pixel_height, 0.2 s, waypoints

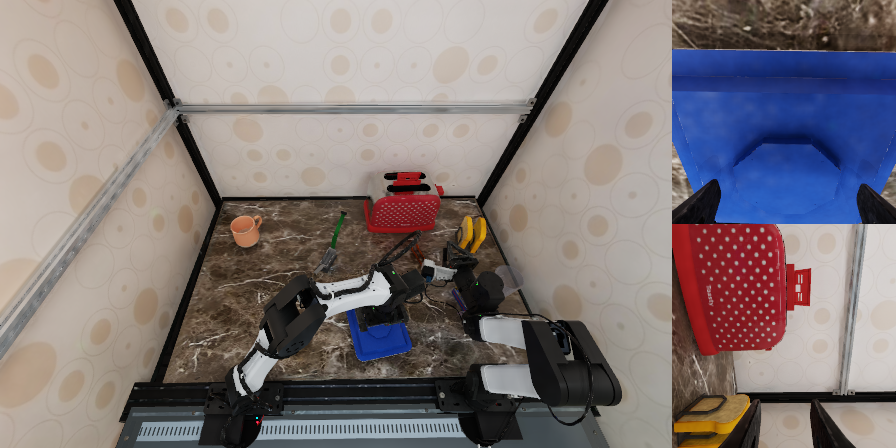R 342 692 486, -16 0 99, 3 -100 0, 35. L 130 824 306, 2 100 0, 98 -2 21, 93. Camera 879, 0 77 64, 100 0 0

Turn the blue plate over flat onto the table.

R449248187500500500499 L379324048499501502501
